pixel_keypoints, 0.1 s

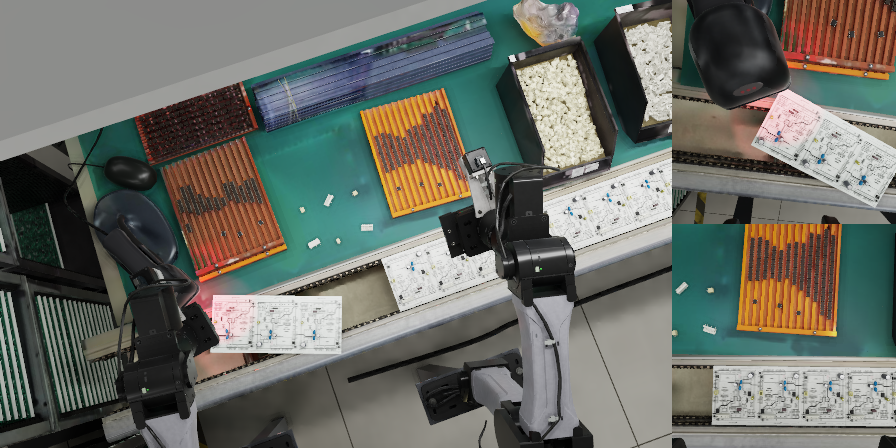R 216 -20 1042, -14 -27 95, 94 -34 4, 92. L -232 155 1048, -8 -14 99, 88 -48 0, 39. Camera 1337, 0 -19 -98

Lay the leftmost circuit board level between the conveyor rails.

L362684528384638526358670526
